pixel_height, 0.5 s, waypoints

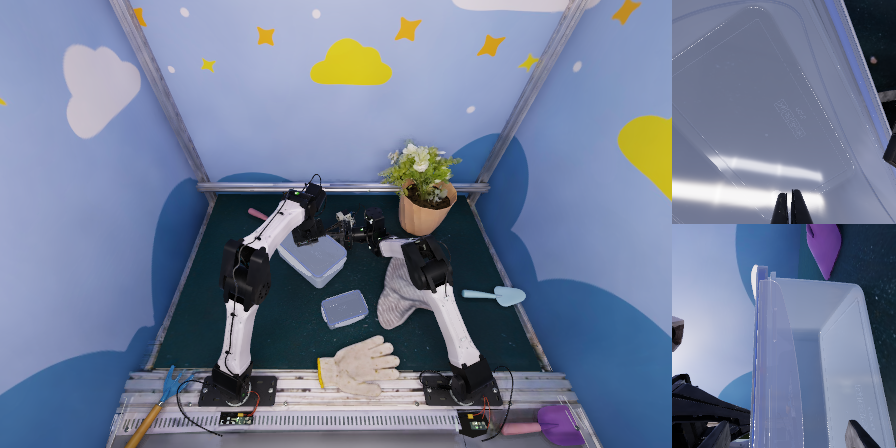R -20 807 600, -100 7 -7, 7 100 3, 62. L -72 771 549, 7 98 16, 96 -11 27, 0. Camera 876, 1 77 64, 100 -1 0

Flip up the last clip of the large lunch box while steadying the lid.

R327226132519498509488 L310250079490500504500
